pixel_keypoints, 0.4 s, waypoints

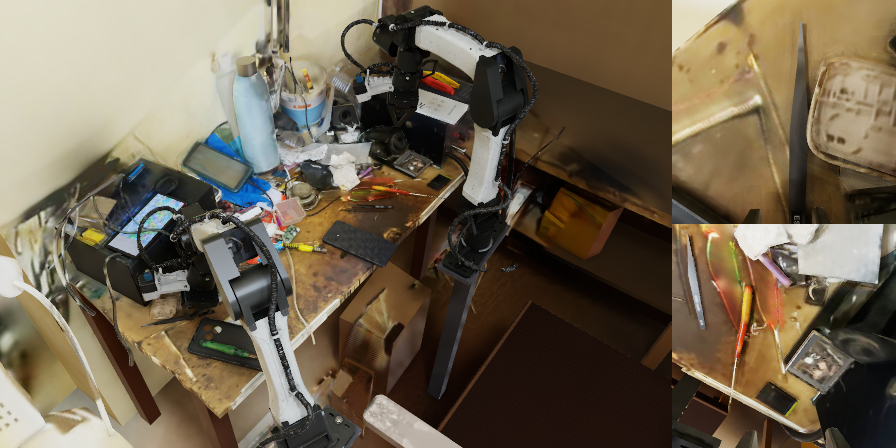R 145 -251 1382, -9 66 75, 7 -75 66, 34. L -302 178 1208, -39 72 57, -27 -69 68, 24. Camera 1040, 0 -68 -74

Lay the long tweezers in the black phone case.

R551362499545432499545413496 L370578511353622510354644514
